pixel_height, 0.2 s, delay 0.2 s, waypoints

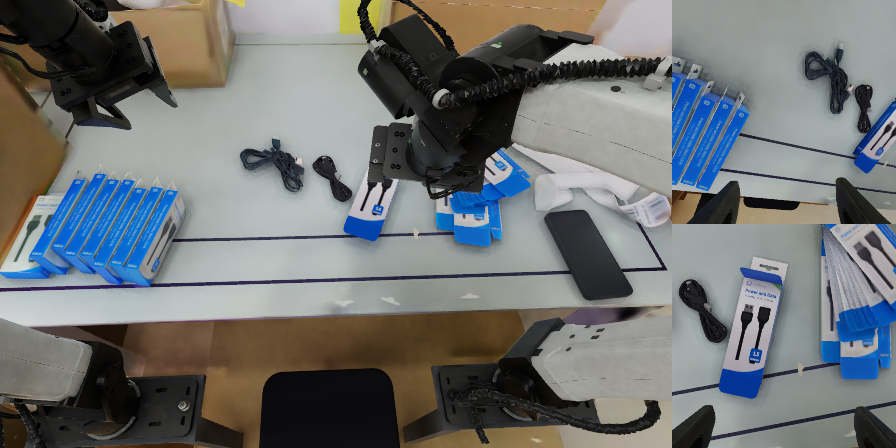R 122 383 343, 9 86 49, 99 -2 -15, 90. L -234 316 379, 15 94 31, 90 -26 36, 62. Camera 554, 2 83 55, 100 -2 0

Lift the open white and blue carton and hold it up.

R388185137505508500499 L182117216492488486494
